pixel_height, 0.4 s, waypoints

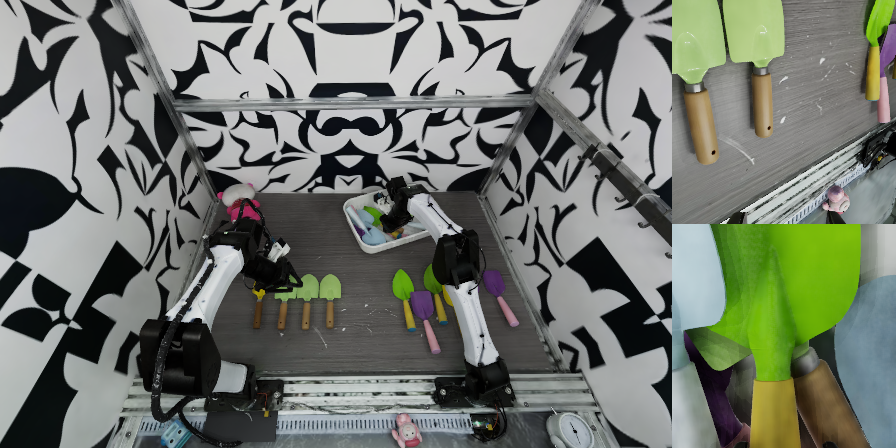R 200 846 660, -11 96 24, 84 -4 55, 35. L -117 712 355, 63 77 -1, 77 -63 1, 38. Camera 884, 0 78 63, 100 0 0

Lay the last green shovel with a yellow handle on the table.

R389228038500500500465 L294286172500500500501
